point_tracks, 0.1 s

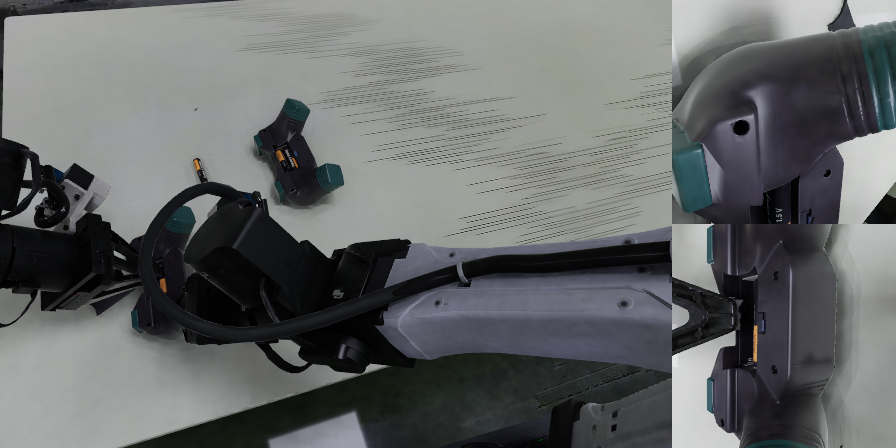R -148 92 508, -69 15 70, 72 9 69, 37. L -216 55 532, 58 18 79, 76 -47 -45, 12. Camera 562, 14 -50 -86
0: (263.5, 307.1, 0.424)
1: (172.8, 310.4, 0.488)
2: (221.8, 308.6, 0.528)
10: (28.2, 260.1, 0.437)
11: (153.5, 266.7, 0.525)
12: (137.1, 278.6, 0.540)

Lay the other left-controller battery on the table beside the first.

0: (263.4, 307.3, 0.424)
1: (175.8, 310.4, 0.491)
2: (218.9, 308.8, 0.526)
10: (33.8, 264.7, 0.448)
11: (155.2, 273.1, 0.535)
12: (139.4, 284.8, 0.549)
